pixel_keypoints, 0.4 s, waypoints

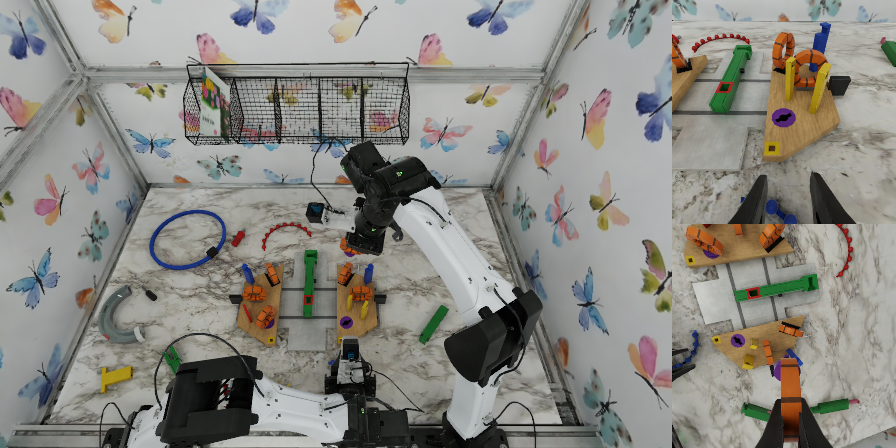R 41 36 755, -22 40 89, 20 -87 45, 12. L 29 289 812, 1 -46 89, 100 0 -1, 32. Camera 883, 0 -63 -78

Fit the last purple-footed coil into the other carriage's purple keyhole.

R526520518513570509512556504 L515770500526697500500697500
